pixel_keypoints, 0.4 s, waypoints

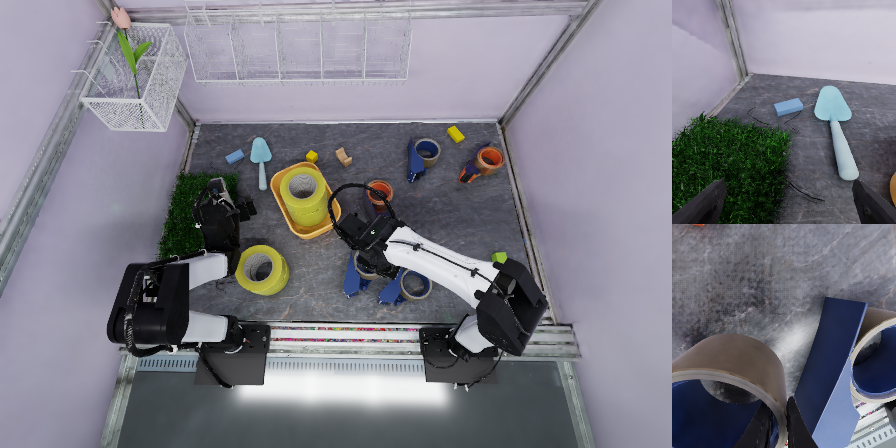R 125 117 785, 18 36 92, 86 39 -32, 12. L -314 -87 850, -21 -74 64, 97 -21 9, 92. Camera 851, -3 -38 -93

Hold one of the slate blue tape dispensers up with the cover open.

R545548531539559527546564534 L394501500
